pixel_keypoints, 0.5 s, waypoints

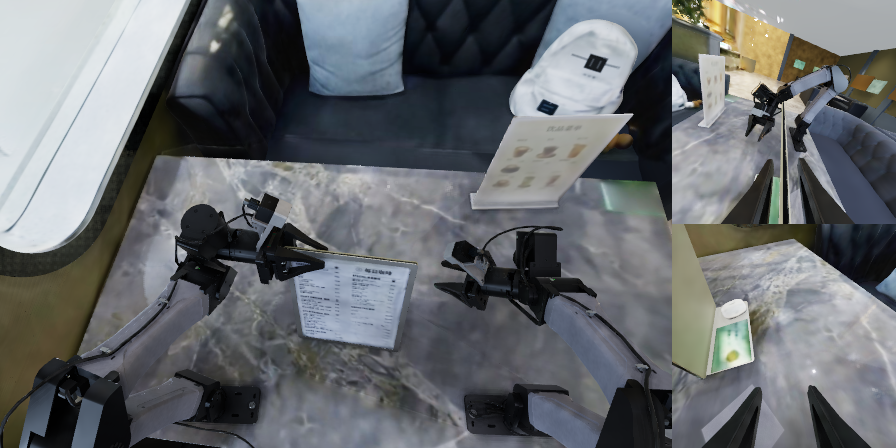R 227 107 773, -73 -2 68, 42 -80 42, 49. L -29 54 613, 98 13 -13, -18 70 -70, 27. Camera 847, -6 -44 -89

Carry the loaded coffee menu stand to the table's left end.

R688536424617532441631497433 L415535502482559513486538494
